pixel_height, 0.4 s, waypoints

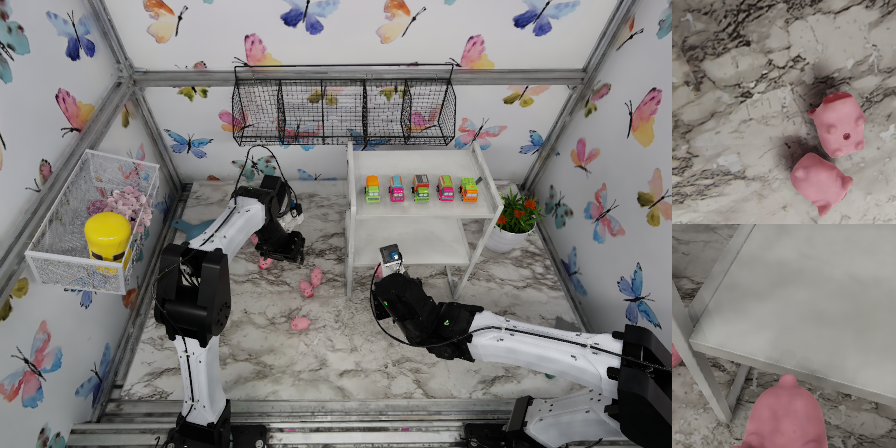R 109 691 410, -21 52 83, 96 -5 28, 24. L -108 769 518, 28 96 8, 91 -24 -34, 49. Camera 872, 0 77 63, 100 -1 0

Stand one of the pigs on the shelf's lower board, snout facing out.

R391273202514525505495 L278247095503456516501
